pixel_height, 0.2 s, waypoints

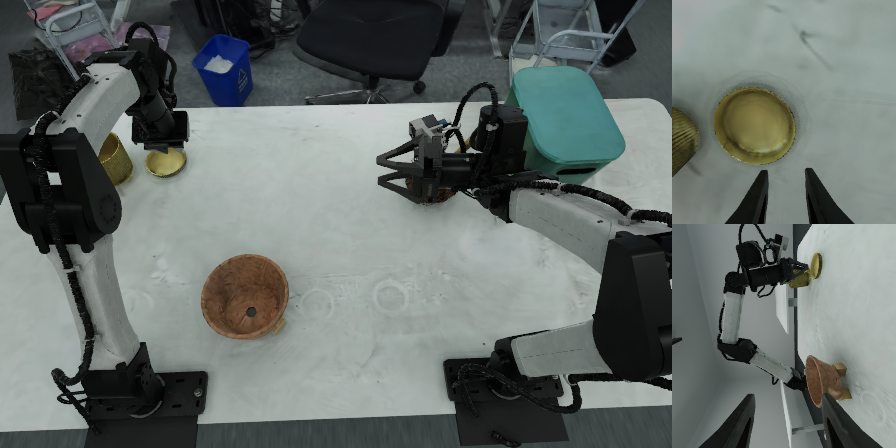R 84 522 375, -98 15 11, 14 99 -3, 53. L -348 656 528, -10 98 17, 99 7 13, 29. Camera 728, 1 89 47, 100 -1 0

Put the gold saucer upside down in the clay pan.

R384171205500500500499 L177148063501501500501
